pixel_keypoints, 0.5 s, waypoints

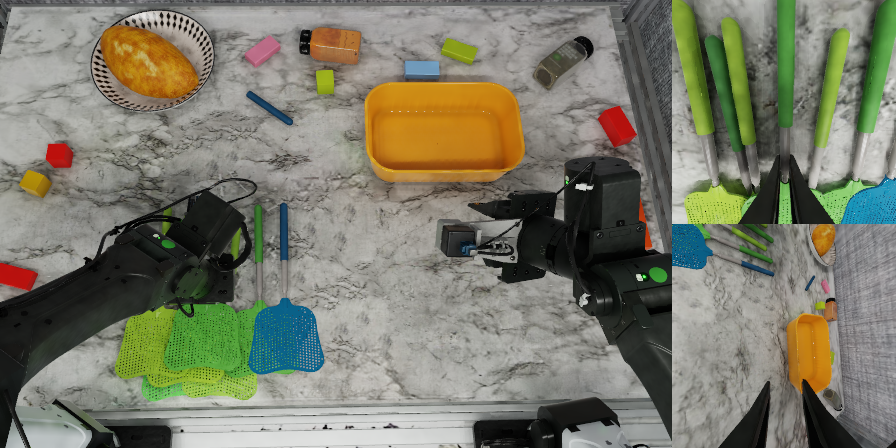R 177 -5 720, -49 -23 84, 5 -97 -24, 31. L -191 88 853, -3 17 98, 100 -1 3, 8. Camera 850, 2 -36 -93

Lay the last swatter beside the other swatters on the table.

R717532500638527501642463499 L352576490387587491356587491
